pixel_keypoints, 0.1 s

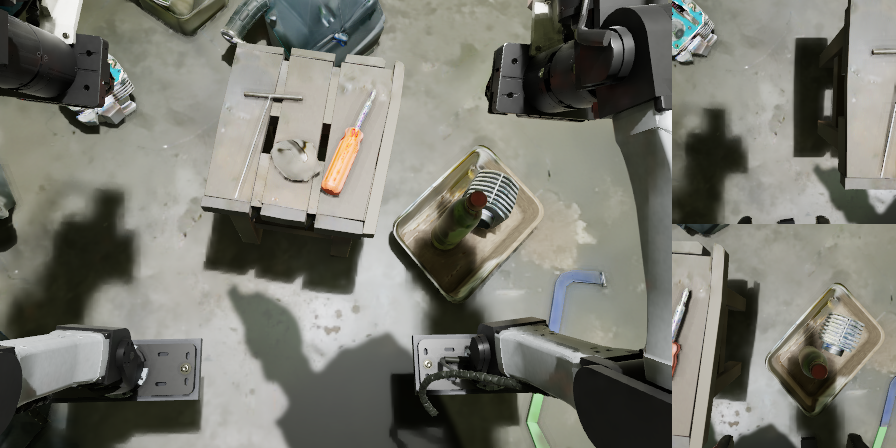R 199 -146 572, -5 -14 99, 100 7 6, 52. L -265 -156 562, 2 -12 99, 99 12 0, 29. Camera 1036, 4 -28 -96

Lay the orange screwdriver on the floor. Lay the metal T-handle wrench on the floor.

R685278543618300537674317534 L241247557315290546277283546
